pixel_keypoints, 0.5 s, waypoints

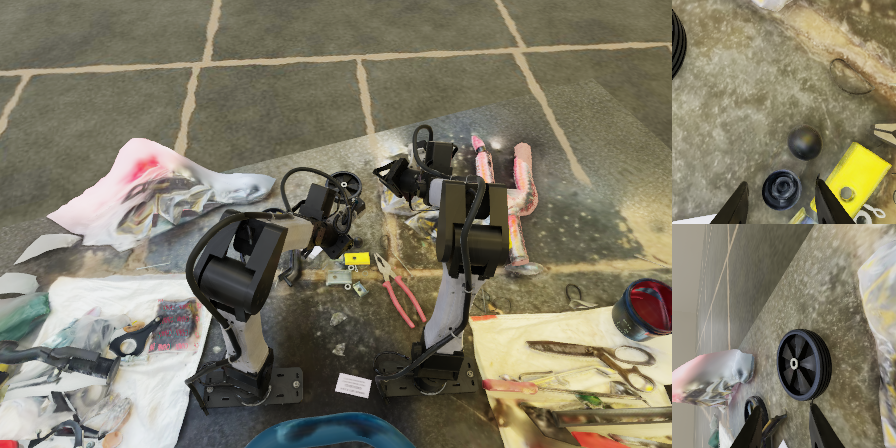R 115 -124 1025, -64 -23 73, 56 51 65, 29. L 19 39 1005, 45 14 88, 63 65 -42, 42. Camera 897, 0 -54 -84

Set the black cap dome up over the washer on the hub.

R581439500538418498550437502 L485517505514536506501516503
